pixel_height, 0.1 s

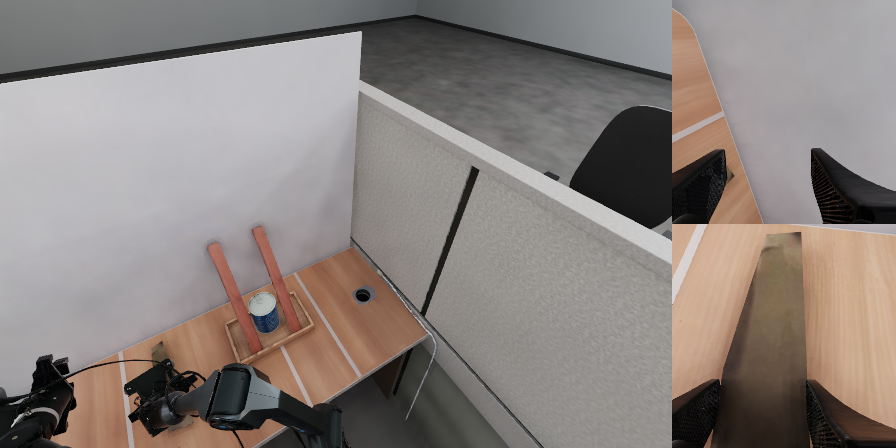R -473 933 316, -39 78 50, 79 0 62, 57. L -596 705 267, -46 49 74, -4 -84 54, 56. Camera 973, 0 69 73, 100 0 0

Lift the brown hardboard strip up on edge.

R166386052501501501459 L063375268500500500501
